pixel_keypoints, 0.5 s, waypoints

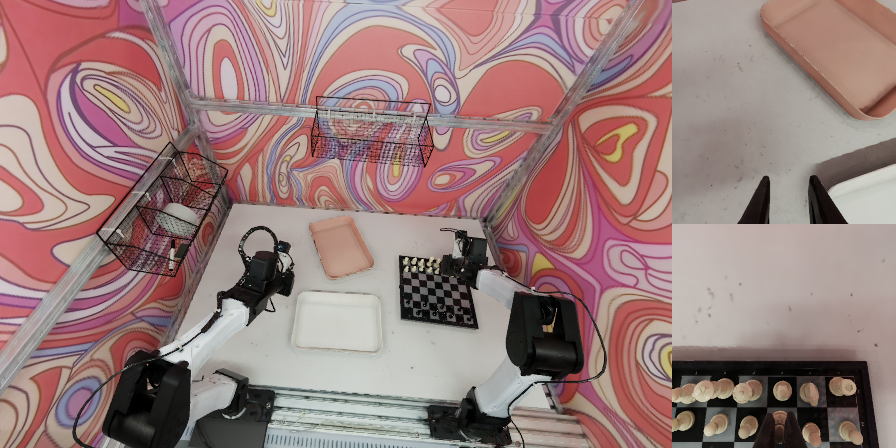R 398 136 954, 6 0 100, 99 11 -6, 8. L -152 153 852, 22 -11 97, 95 25 -19, 22. Camera 882, 3 -65 -76

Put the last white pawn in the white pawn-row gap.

R622576525608568522613569522 L434591500459576499445569501
